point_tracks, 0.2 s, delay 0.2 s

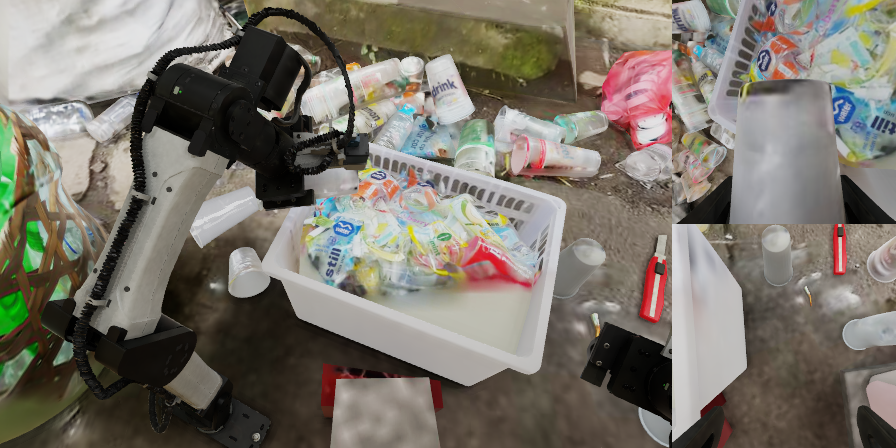R 357 169 510, 23 8 97, 89 38 -24, 94. L -40 -68 614, 37 18 91, 3 98 -20, 72. Camera 832, -1 -50 -87
0: (695.8, 398.8, 0.393)
1: (587.5, 345.1, 0.523)
2: (689.7, 390.0, 0.496)
10: (264.5, 147.8, 0.504)
11: (308.7, 207.7, 0.605)
12: (307.5, 146.1, 0.623)

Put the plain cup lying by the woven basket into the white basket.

10: (352.6, 189.0, 0.472)
11: (382.3, 251.5, 0.567)
12: (394.8, 187.1, 0.584)
